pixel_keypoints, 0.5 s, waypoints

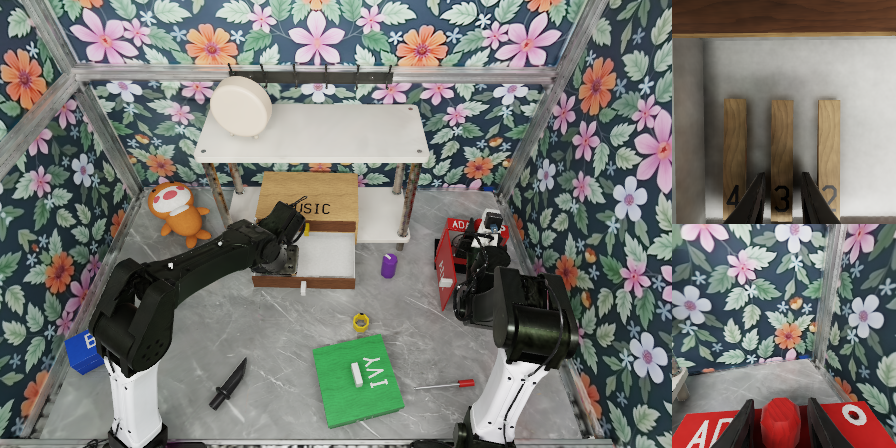R 351 1 943, 23 -75 62, 97 18 -14, 39. L -136 99 950, 2 25 97, 100 3 -3, 28. Camera 883, 1 -64 -76

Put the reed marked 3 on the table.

R643560500628498501657504499 L437547500452561500438561499
